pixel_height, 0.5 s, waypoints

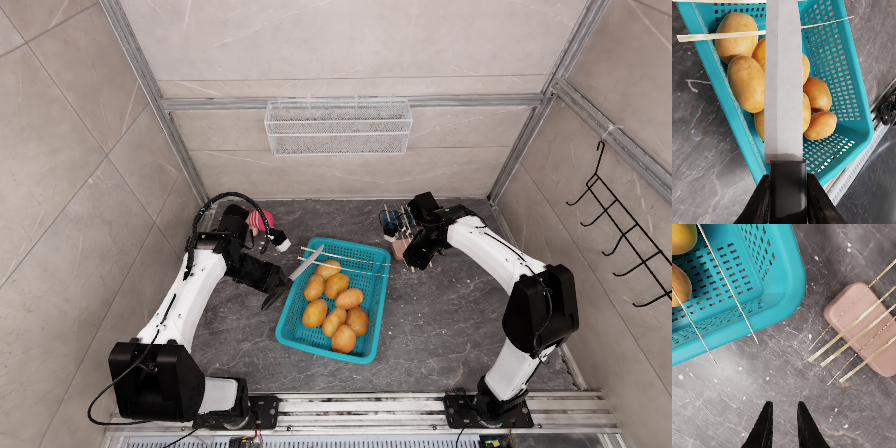R 210 733 488, -15 97 21, 58 -8 81, 18. L -140 678 382, 59 80 11, 72 -46 -52, 24. Camera 883, -1 76 65, 100 1 0

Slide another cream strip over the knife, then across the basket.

R434248144525570528501 L283284205500500500476
